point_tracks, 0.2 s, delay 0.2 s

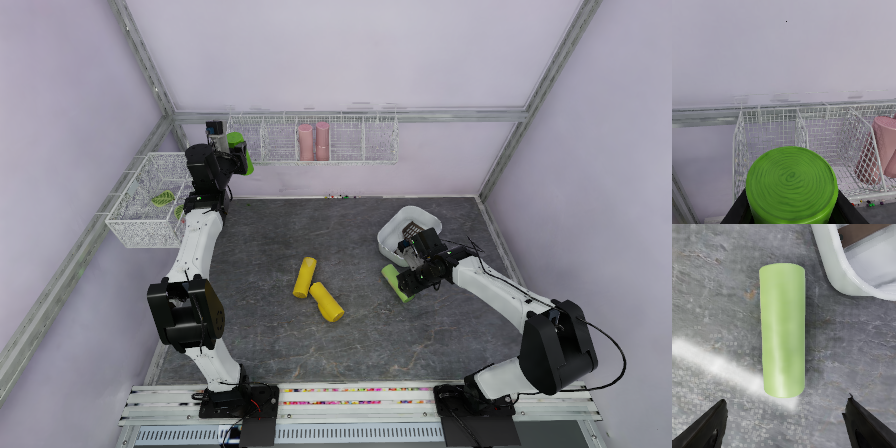R 229 176 881, -16 37 91, 88 -36 30, 75. L -280 -221 803, 10 -76 64, 100 7 -7, 44. Camera 896, 0 -63 -78
0: (429.1, 273.1, 0.771)
1: (398.4, 288.3, 0.867)
2: (423.4, 275.2, 0.895)
10: (220.1, 172.3, 0.727)
11: (246.6, 144.9, 0.801)
12: (224.3, 143.8, 0.806)

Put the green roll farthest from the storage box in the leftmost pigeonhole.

0: (429.1, 273.2, 0.771)
1: (398.3, 288.4, 0.866)
2: (423.5, 275.2, 0.895)
10: (218.9, 170.5, 0.718)
11: (237.4, 140.9, 0.790)
12: (230.3, 140.5, 0.791)
